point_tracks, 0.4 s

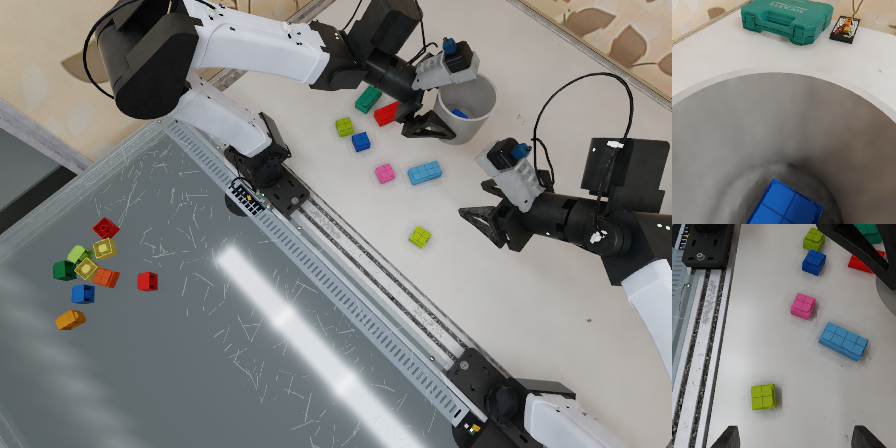R 218 -36 561, -54 -23 81, 67 -70 25, 58. L 199 -189 616, 88 37 29, -29 91 -29, 88. Camera 714, -1 -29 -96
0: (558.3, 216.9, 0.463)
1: (463.0, 217.9, 0.551)
2: (491.9, 183.6, 0.570)
10: (394.5, 77.3, 0.581)
11: (447.1, 139.1, 0.600)
12: (459.7, 86.4, 0.631)

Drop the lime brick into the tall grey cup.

0: (530.6, 246.8, 0.510)
1: (446.3, 245.8, 0.596)
2: (471.5, 210.1, 0.614)
10: (394.7, 76.0, 0.579)
11: (450.0, 127.4, 0.605)
12: (457.9, 94.6, 0.624)
